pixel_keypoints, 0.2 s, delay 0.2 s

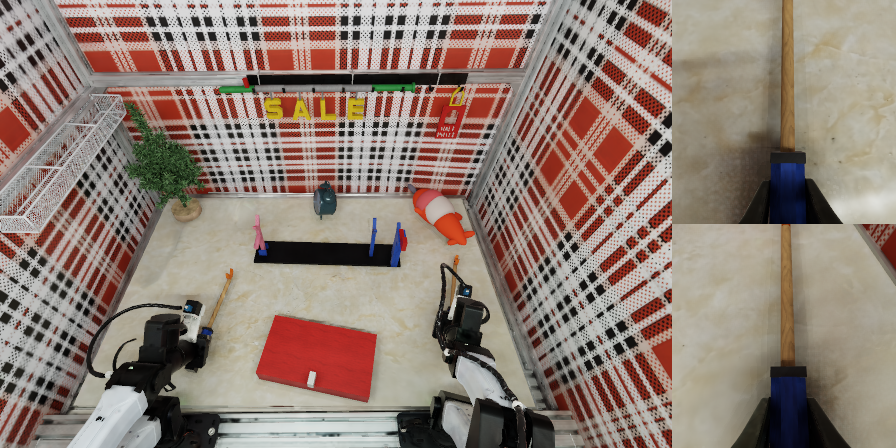R 313 258 892, 21 -5 98, 96 22 -19, 24. L -346 299 852, 9 4 100, 99 13 -9, 24. Camera 882, 0 -65 -76

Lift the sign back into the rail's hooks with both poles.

R619670514608641509616643515 L344698514373673512366672510
